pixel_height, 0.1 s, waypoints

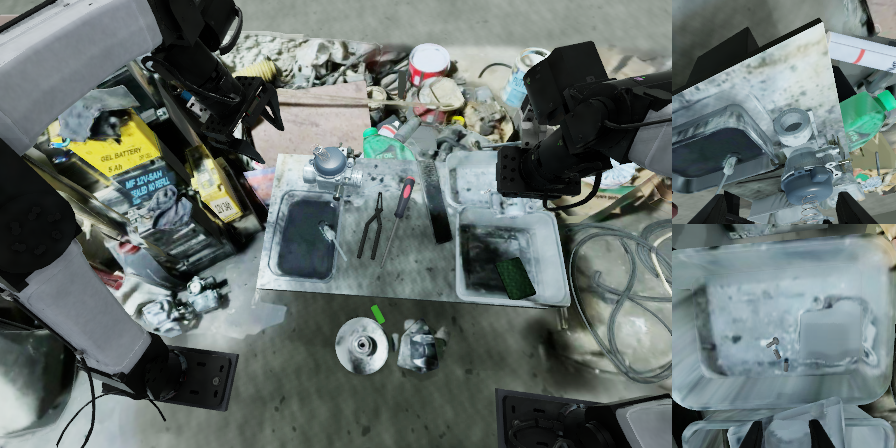R 252 480 257, 3 97 22, 99 0 -13, 27. L -143 432 333, 37 93 -7, 46 -12 88, 65. Camera 562, -7 92 39, 100 7 0

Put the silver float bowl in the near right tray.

R493217062501489500473 L268142130500500500499
